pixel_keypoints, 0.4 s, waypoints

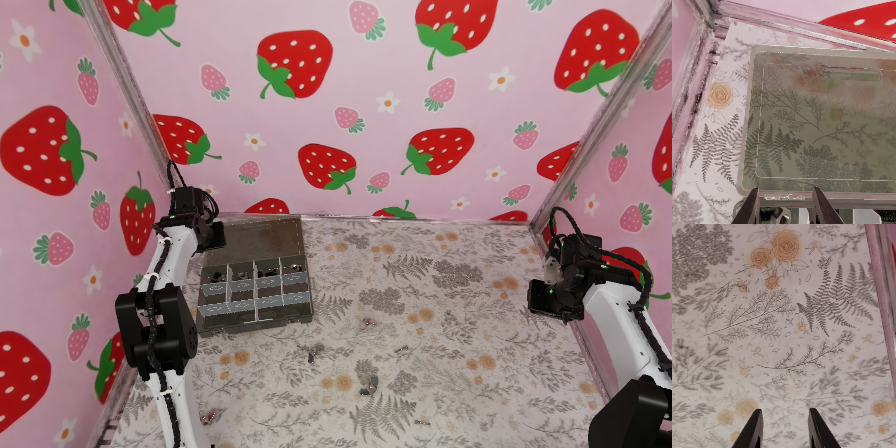R 461 188 809, 10 40 91, 96 20 -19, 31. L -339 46 980, -7 16 98, 98 -18 10, 36. Camera 890, 0 -67 -75

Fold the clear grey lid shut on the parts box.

R727606500688618501716628499 L355521588378520579356523578
